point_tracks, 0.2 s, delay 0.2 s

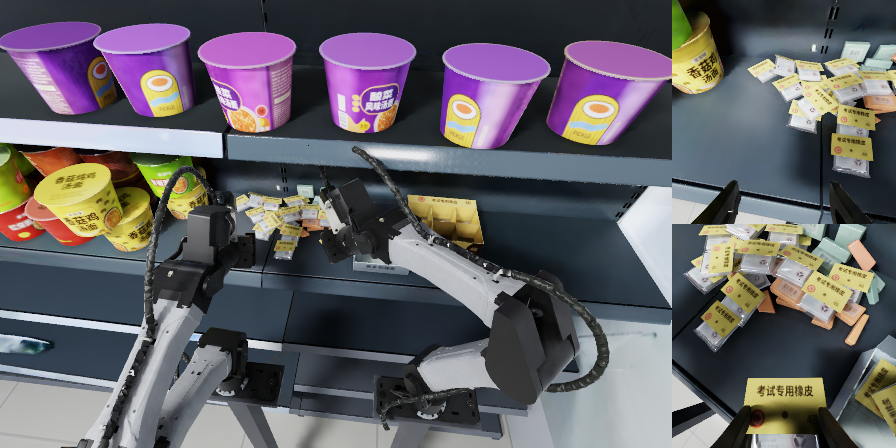R -3 42 786, -33 11 94, 88 -34 34, 44. L -213 35 753, -3 -21 98, 100 1 3, 64. Camera 657, 0 -71 -70
0: (355.2, 238.9, 0.674)
1: (322.0, 248.1, 0.775)
2: (347.3, 237.8, 0.797)
10: (219.5, 257.6, 0.636)
11: (255.7, 240.6, 0.755)
12: (216.0, 240.2, 0.752)

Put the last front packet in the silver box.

0: (389.8, 253.6, 0.657)
1: (381.0, 251.8, 0.777)
2: (390.2, 252.1, 0.776)
10: (256.1, 244.6, 0.664)
11: (296.8, 247.6, 0.773)
12: (261.4, 241.8, 0.790)
